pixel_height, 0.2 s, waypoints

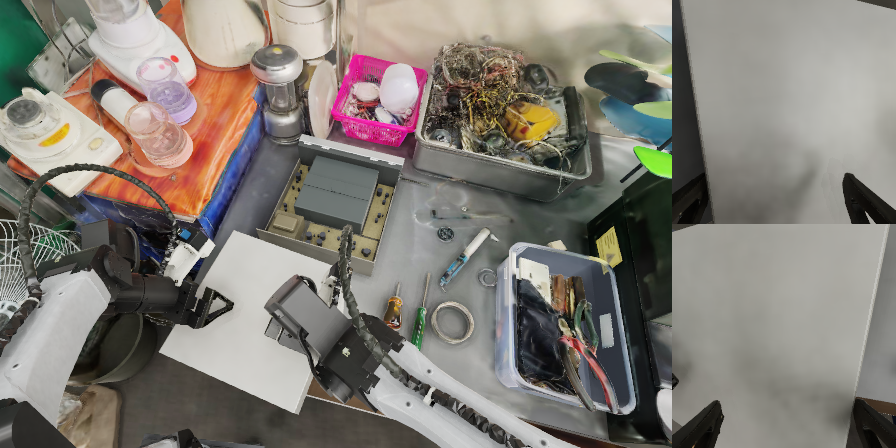R -52 596 144, -32 88 35, 86 42 -28, 93. L -227 609 201, 49 84 23, 82 -36 -45, 93. Camera 699, 0 86 51, 100 -1 0

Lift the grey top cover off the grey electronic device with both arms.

R311325096502502498500 L207300085496499500500
